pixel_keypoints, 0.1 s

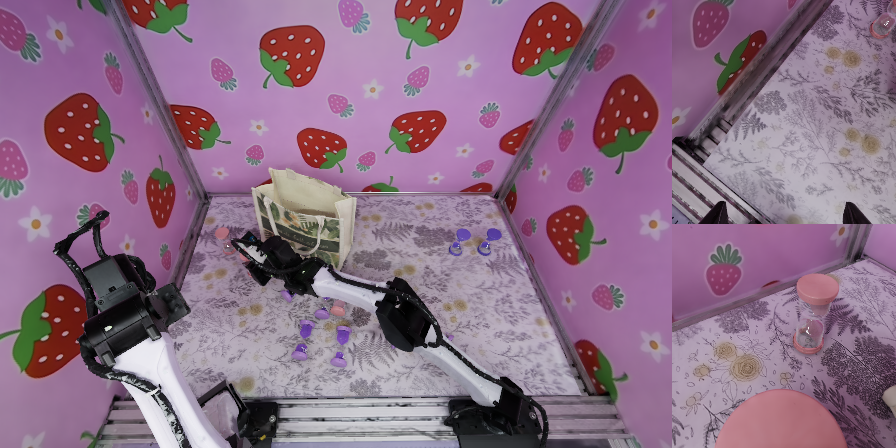R -250 107 915, -77 -8 63, 52 -66 54, 35. L -353 174 630, -33 18 93, 79 -48 38, 61. Camera 880, 0 -64 -77

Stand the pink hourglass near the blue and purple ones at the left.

R441564498411556506415548485 L310635483342602487298639482
